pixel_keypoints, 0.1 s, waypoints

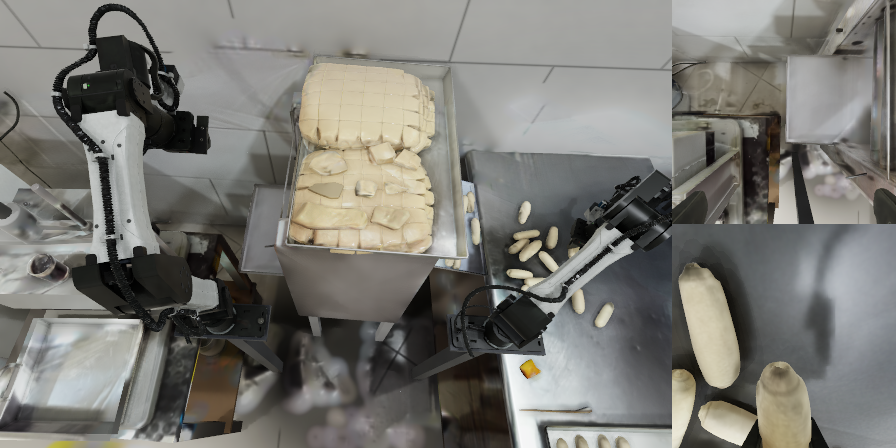R 698 68 1080, -3 45 89, 89 42 -18, 21. L -298 -159 714, 0 1 100, 100 4 0, 94. Camera 1047, 0 -46 -89

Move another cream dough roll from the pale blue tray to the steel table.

R757517529727539525738546526 L316351500
